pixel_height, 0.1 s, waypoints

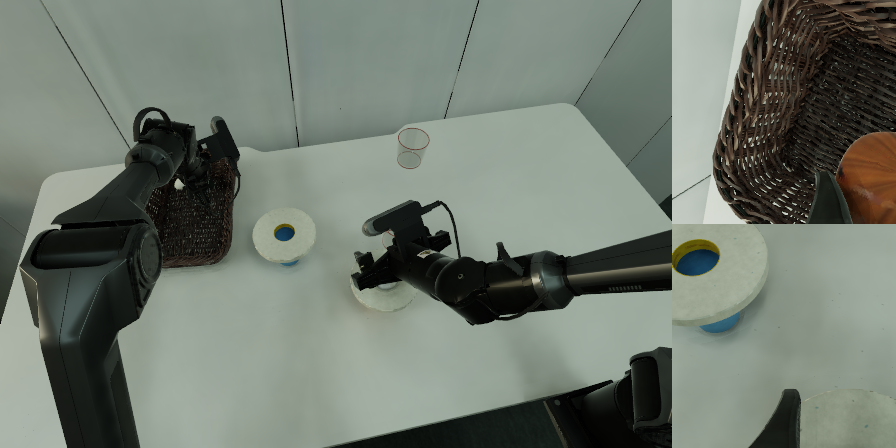R 75 558 332, -35 66 66, 88 -1 48, 75. L -282 589 524, -19 86 48, 42 51 -75, 54. Camera 711, 0 83 56, 100 0 0

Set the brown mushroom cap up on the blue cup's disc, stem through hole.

R368231155498472497524 L210170141525486482490
